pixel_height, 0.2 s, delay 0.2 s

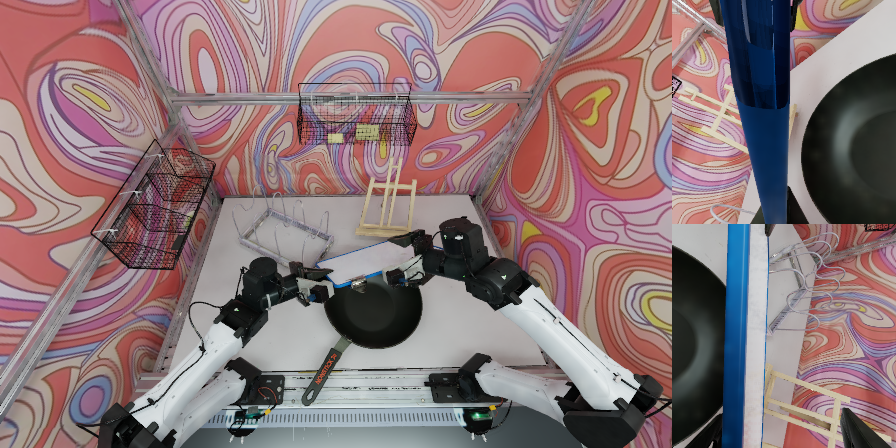R 146 578 374, -65 54 54, -21 -80 56, 70. L -23 632 348, 85 23 48, 16 74 -65, 5. Camera 884, 0 78 63, 100 0 0

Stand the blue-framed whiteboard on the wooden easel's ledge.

R396255300498501498501 L326264278506491491495
